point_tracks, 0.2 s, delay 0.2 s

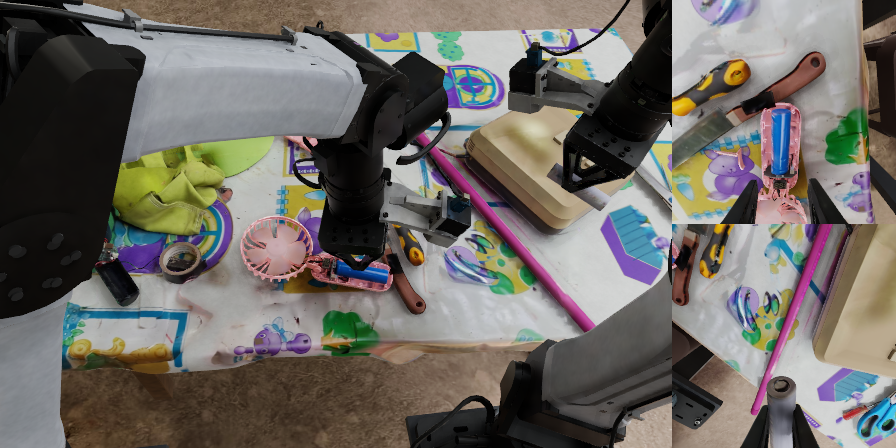R 261 -51 547, -12 54 84, 65 -60 47, 18. L 28 29 588, 8 57 82, -16 82 -56, 37. Camera 570, 6 -57 -82
0: (645.8, 94.2, 0.446)
1: (568.6, 186.9, 0.538)
2: (583.1, 167.7, 0.556)
10: (354.9, 183.9, 0.490)
11: (356.7, 270.2, 0.572)
12: (363.1, 229.2, 0.604)

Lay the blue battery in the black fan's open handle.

0: (645.8, 94.0, 0.446)
1: (571.5, 183.1, 0.541)
2: (580.4, 171.3, 0.552)
10: (352.4, 197.3, 0.505)
11: (354.1, 278.0, 0.589)
12: (361.5, 238.4, 0.619)
